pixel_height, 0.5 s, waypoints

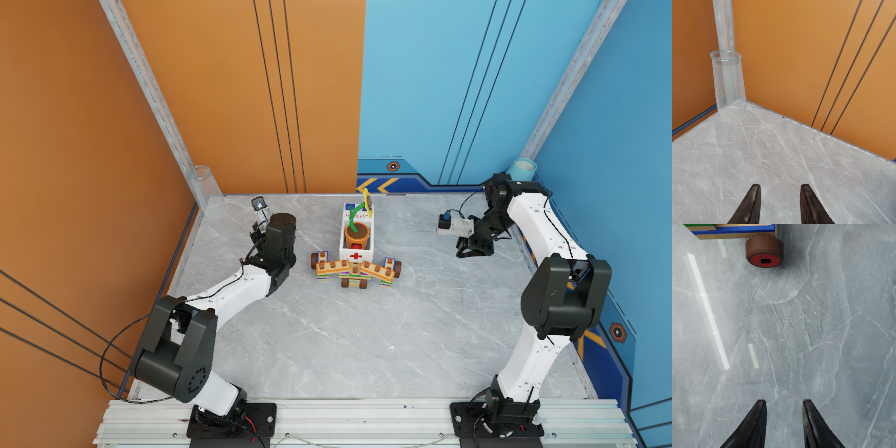R 335 713 511, -31 95 9, 25 -1 97, 27. L -196 652 575, -39 25 89, 90 -12 43, 29. Camera 871, -1 76 65, 100 1 0

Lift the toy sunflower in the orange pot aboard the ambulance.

done
